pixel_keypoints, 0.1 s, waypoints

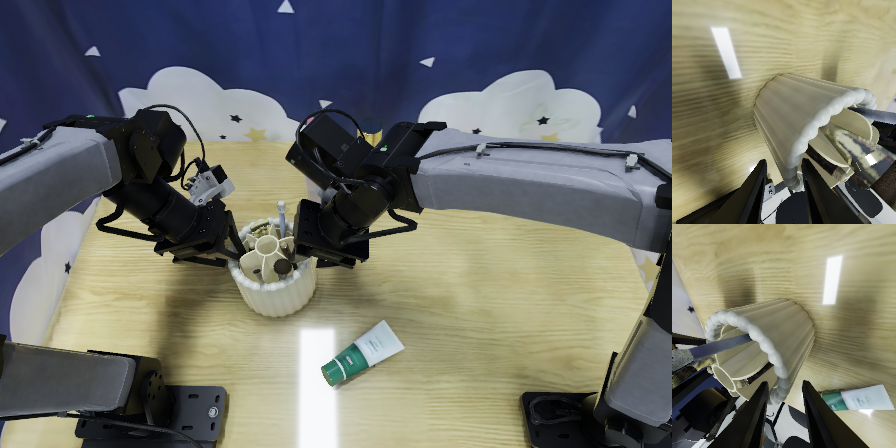R -40 49 584, -45 48 75, 89 27 35, 38. L -160 49 596, 48 54 70, 87 -21 -43, 38. Camera 636, -1 -53 -85

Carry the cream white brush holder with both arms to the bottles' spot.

R510493510457541515490554512 L333478499409536506382543504
